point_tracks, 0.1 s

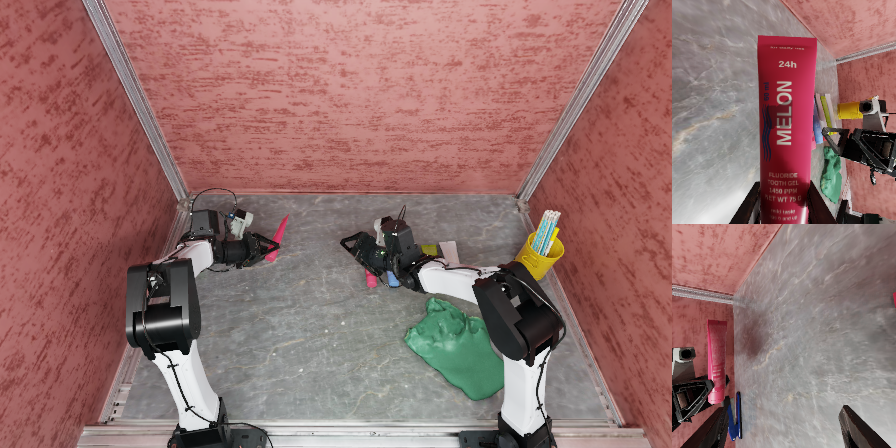R 44 73 966, -68 -10 73, 57 55 61, 74. L -171 67 959, 79 -2 61, 54 -45 -71, 27. Camera 898, 1 -64 -77
0: (387.0, 258.4, 0.878)
1: (342.6, 241.8, 0.937)
2: (361.5, 259.5, 0.994)
10: (229.1, 251.7, 0.886)
11: (276.3, 245.3, 0.943)
12: (268.9, 252.4, 0.976)

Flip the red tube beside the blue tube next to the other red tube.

0: (383.2, 257.5, 0.872)
1: (337.6, 235.6, 0.912)
2: (351.6, 255.4, 0.978)
10: (237.9, 251.7, 0.870)
11: (284.4, 241.5, 0.924)
12: (282.2, 244.9, 0.940)
